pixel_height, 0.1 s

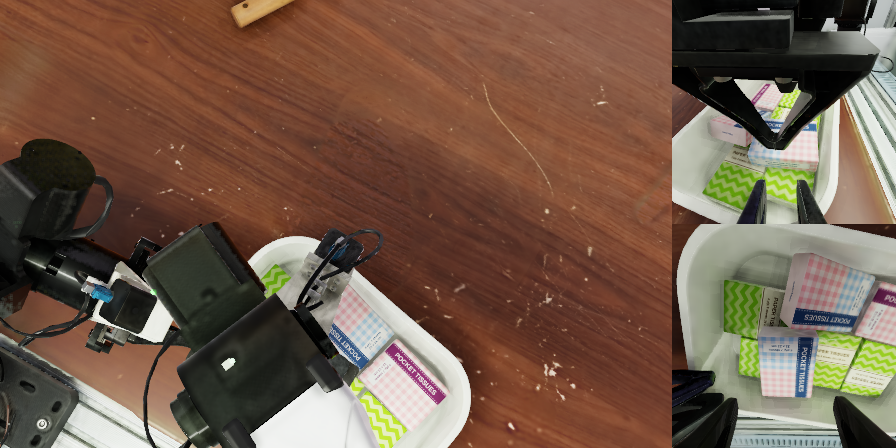R -50 672 20, -2 100 4, 86 4 -51, 67. L -116 695 49, 87 31 -39, -43 6 -90, 20. Camera 774, 0 98 21, 100 0 0

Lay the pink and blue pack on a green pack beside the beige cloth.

R279360080500501501499 L203332064499496508501
